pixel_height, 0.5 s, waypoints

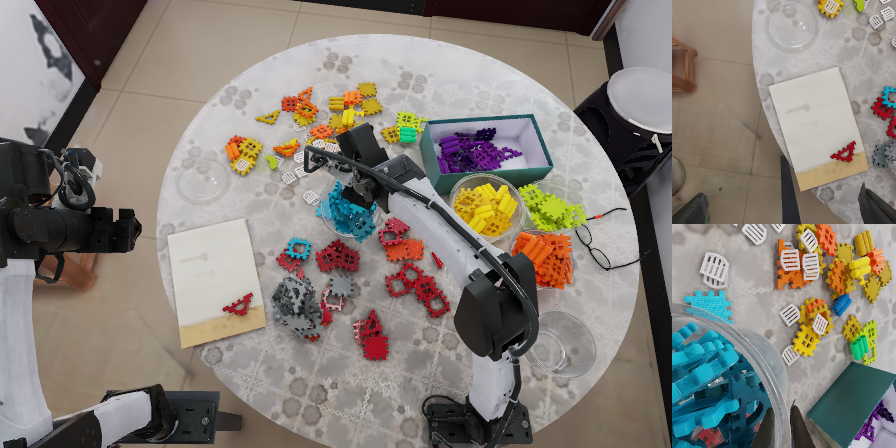R 70 756 481, -5 82 57, 43 -49 76, 8. L -354 613 292, 2 89 45, 100 -2 -1, 92. Camera 927, 2 90 44, 100 -2 0

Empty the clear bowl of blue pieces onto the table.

R353183169544495467492 L106229314500500500500
